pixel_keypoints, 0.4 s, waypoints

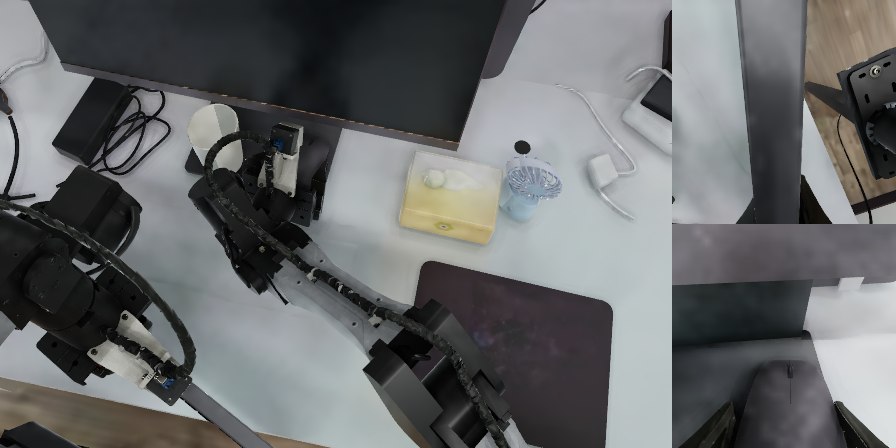R -54 -90 887, 30 -67 68, 95 29 -13, 72. L -215 133 654, 15 48 87, -59 75 -31, 20. Camera 811, 0 -39 -92

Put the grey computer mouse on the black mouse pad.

R433490506436398506491422507 L242627499290702503309670497
